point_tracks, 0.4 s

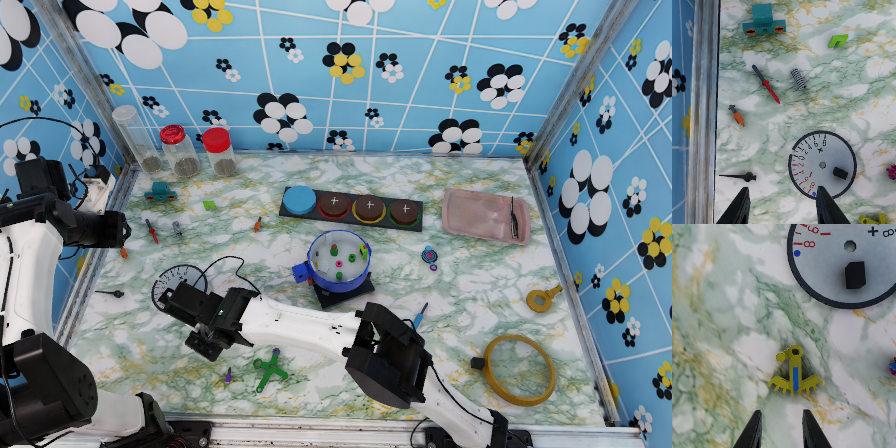R -259 223 839, -42 32 85, 46 -73 51, 26. L -433 15 811, 1 7 100, 100 2 -1, 42. Camera 884, 1 -56 -83
0: (219.6, 326.8, 0.738)
1: (201.8, 343.4, 0.828)
2: (215.7, 323.8, 0.851)
10: (77.0, 227.4, 0.691)
11: (131.4, 231.7, 0.810)
12: (99.8, 231.1, 0.811)

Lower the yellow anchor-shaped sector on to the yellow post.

0: (215.7, 325.9, 0.744)
1: (196.4, 341.9, 0.833)
2: (210.2, 322.0, 0.857)
10: (77.0, 227.4, 0.691)
11: (131.6, 231.7, 0.810)
12: (99.5, 231.0, 0.811)
